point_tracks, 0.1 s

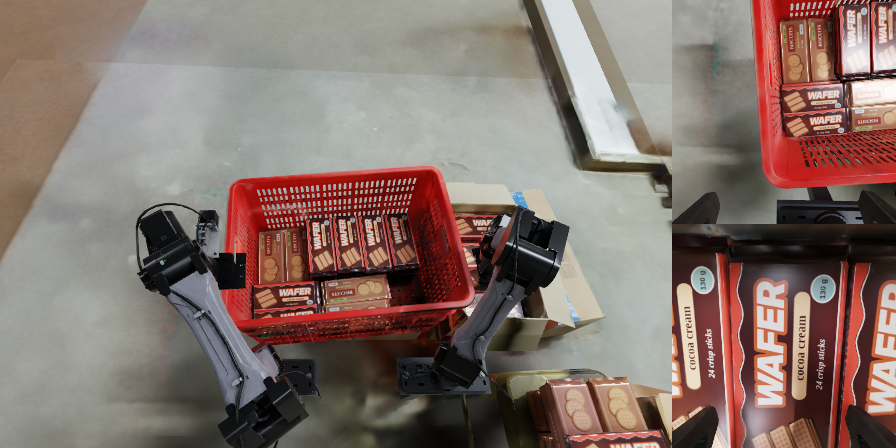R 451 152 1100, 28 45 85, 2 88 -47, 84. L -241 98 764, 0 13 99, 100 -3 1, 91. Camera 1480, 0 -48 -88
0: (490.4, 260.2, 0.999)
1: (484.0, 258.8, 1.125)
2: (491.3, 291.8, 1.076)
10: (198.1, 271.0, 0.645)
11: (246.4, 270.5, 0.764)
12: (192.5, 272.1, 0.764)

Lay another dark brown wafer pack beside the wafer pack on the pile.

0: (490.5, 258.6, 0.999)
1: (486.7, 258.1, 1.123)
2: (493.6, 290.6, 1.073)
10: (198.0, 271.1, 0.645)
11: (246.5, 270.5, 0.764)
12: (192.3, 272.1, 0.764)
